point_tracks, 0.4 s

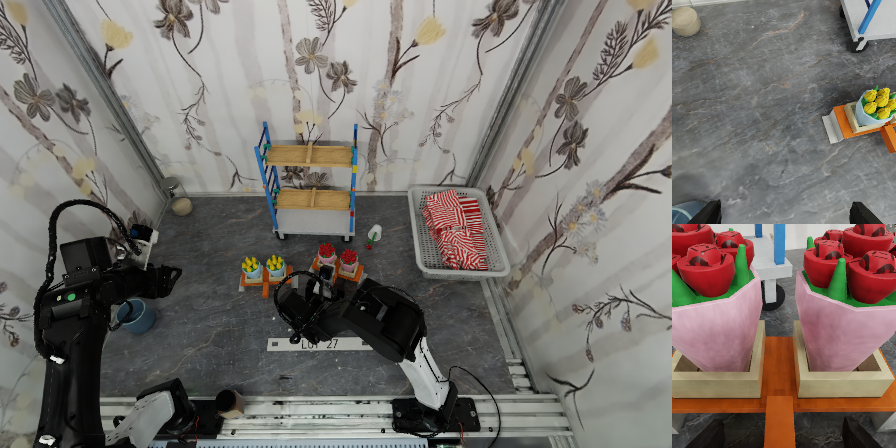R -10 171 953, 34 -51 79, 94 26 -23, 60. L -406 110 738, 13 -9 99, 99 12 -12, 70. Camera 891, 0 -63 -77
0: (317.5, 309.2, 0.858)
1: (320.4, 276.7, 0.962)
2: (345.1, 284.6, 0.944)
10: (121.7, 285.2, 0.619)
11: (180.7, 273.7, 0.732)
12: (145.3, 268.3, 0.743)

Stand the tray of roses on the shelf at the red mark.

0: (317.8, 309.3, 0.859)
1: (319.8, 277.3, 0.965)
2: (344.5, 284.9, 0.948)
10: (121.7, 285.2, 0.619)
11: (180.8, 273.7, 0.732)
12: (145.4, 268.2, 0.743)
